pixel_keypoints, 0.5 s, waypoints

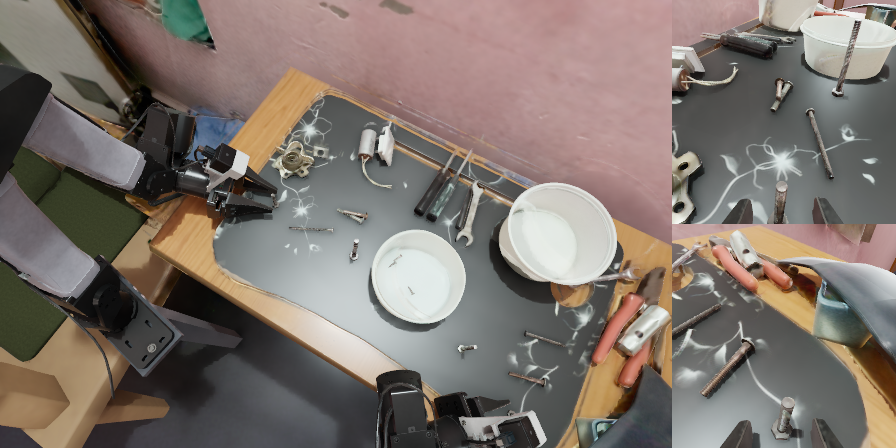R 245 278 535, 91 -8 40, 26 88 -41, 35. L -118 -44 645, 95 25 19, -16 90 -40, 35. Camera 619, 0 -35 -94

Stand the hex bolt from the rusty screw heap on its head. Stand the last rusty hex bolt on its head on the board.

R594848426658769434677842429 L328402455399456455409409458
